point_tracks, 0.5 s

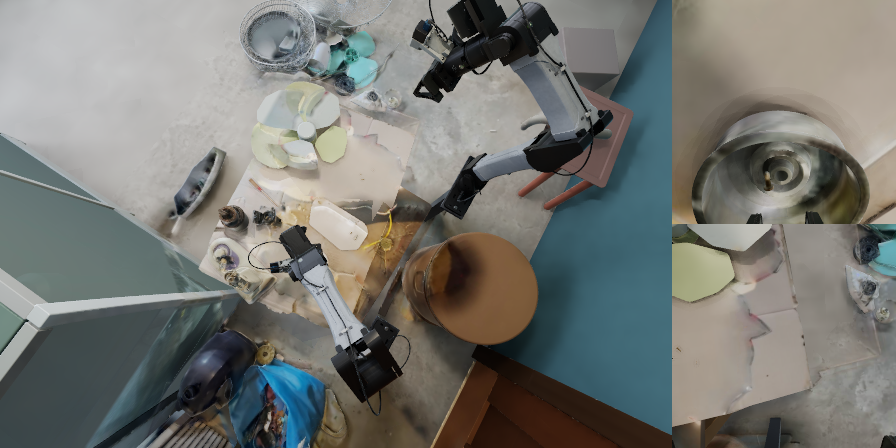R 225 -359 743, -39 -8 92, 54 -83 16, 92. L -70 116 914, -4 10 99, -14 -99 10, 21. Camera 974, 0 -17 -99
0: (465.9, 57.9, 0.633)
1: (416.2, 95.7, 0.734)
2: (438.6, 61.5, 0.752)
10: (311.1, 263.3, 0.795)
11: (312.0, 255.5, 0.916)
12: (313.8, 269.1, 0.912)

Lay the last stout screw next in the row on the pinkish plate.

0: (465.9, 57.8, 0.633)
1: (416.1, 95.6, 0.734)
2: (438.6, 61.4, 0.752)
10: (310.9, 262.0, 0.826)
11: (313.7, 257.8, 0.948)
12: (315.8, 271.0, 0.940)
